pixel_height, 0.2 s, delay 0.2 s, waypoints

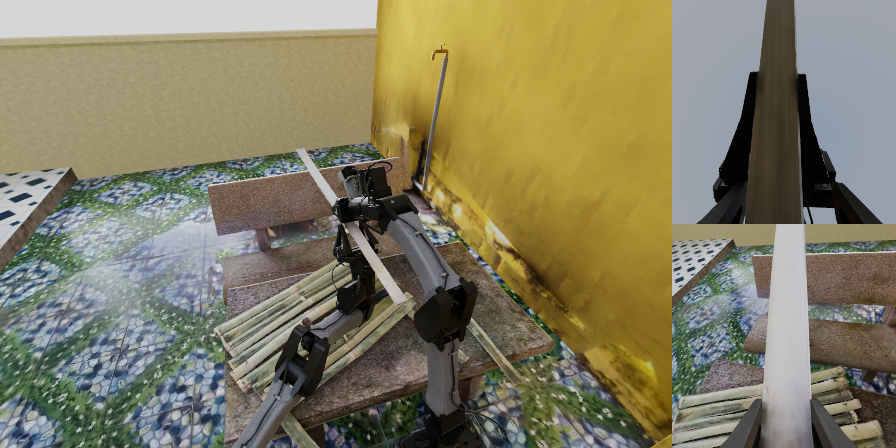R 12 506 772, -51 48 72, 85 13 51, 33. L 42 515 697, -21 -82 54, -85 -12 -51, 63. Camera 901, 0 59 81, 100 0 0

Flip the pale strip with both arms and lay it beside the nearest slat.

R341212389497500496467 L352228379498499498499
